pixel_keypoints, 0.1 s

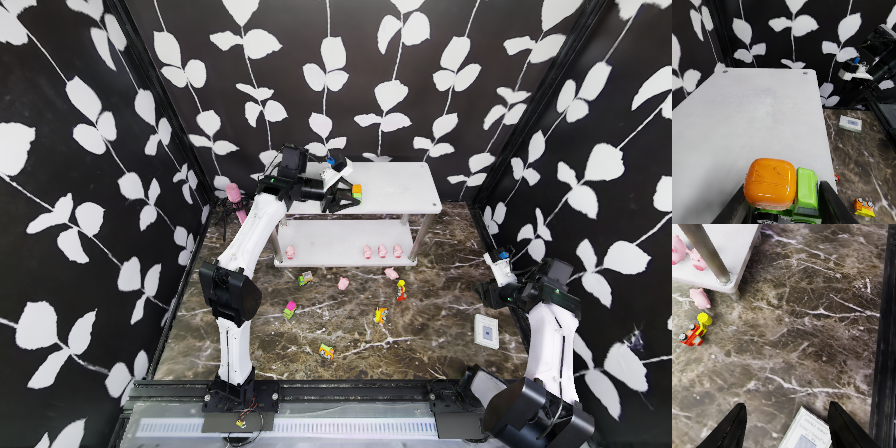R 422 175 797, -19 0 98, 96 -20 19, 58. L 48 -77 759, 95 11 29, 11 78 -62, 45. Camera 906, 1 -63 -78

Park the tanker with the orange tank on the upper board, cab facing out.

R682608500634597499660586501 L474447495518468498516445492
